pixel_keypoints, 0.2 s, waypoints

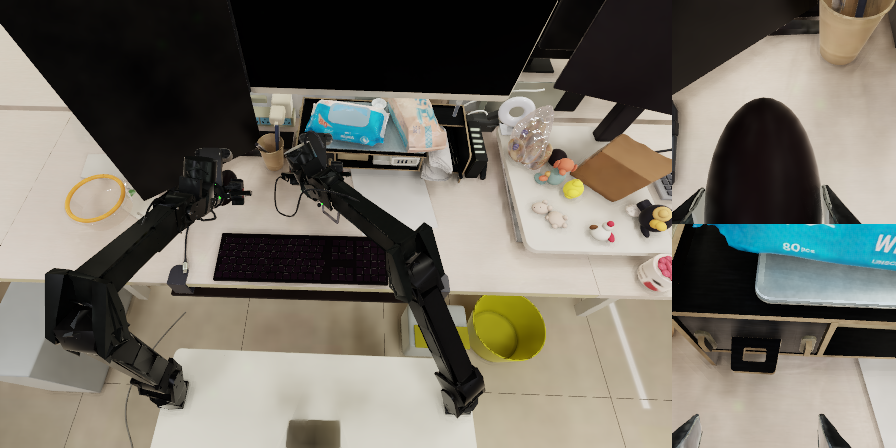R -48 -144 993, 0 -34 94, 100 1 0, 57. L -276 -89 929, 1 -27 96, 100 2 0, 58. Camera 980, 0 -50 -86

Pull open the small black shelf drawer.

R476432509466417509492418508 L365462485394450487372448488
